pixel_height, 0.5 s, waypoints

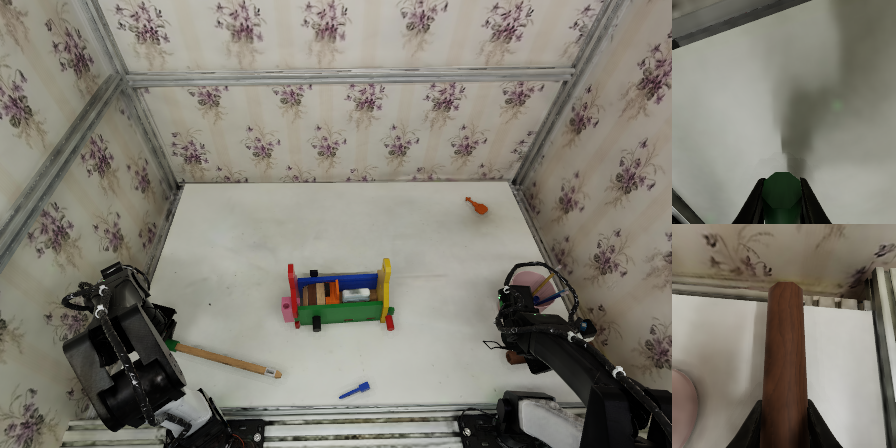R 487 828 310, 70 71 9, 13 0 -99, 29. L -398 828 333, -2 100 0, 25 0 97, 24. Camera 875, 0 77 64, 100 0 0

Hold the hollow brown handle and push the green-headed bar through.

R585319185500444500487 L148305165500472497486
